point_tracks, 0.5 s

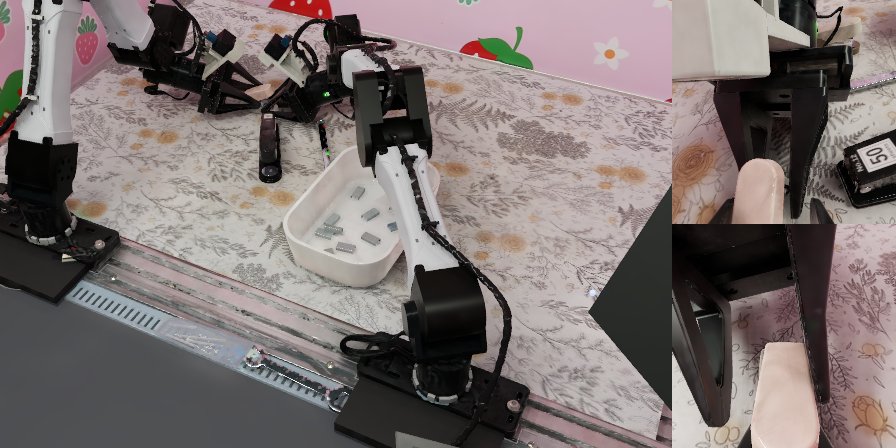R -116 -212 1370, -85 20 49, 25 -66 71, 26. L -146 -229 1352, 95 26 19, -11 81 -58, 42. Camera 795, -2 -73 -69
0: (327.7, 86.6, 1.311)
1: (267.2, 113.1, 1.353)
2: (275.3, 98.9, 1.386)
10: (187.2, 74.6, 1.329)
11: (250.9, 107.4, 1.334)
12: (256.7, 82.6, 1.369)

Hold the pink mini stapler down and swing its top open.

0: (327.3, 86.6, 1.310)
1: (269.3, 109.1, 1.362)
2: (272.8, 103.0, 1.376)
10: (189.4, 65.1, 1.332)
11: (253.3, 97.5, 1.341)
12: (258.5, 71.9, 1.375)
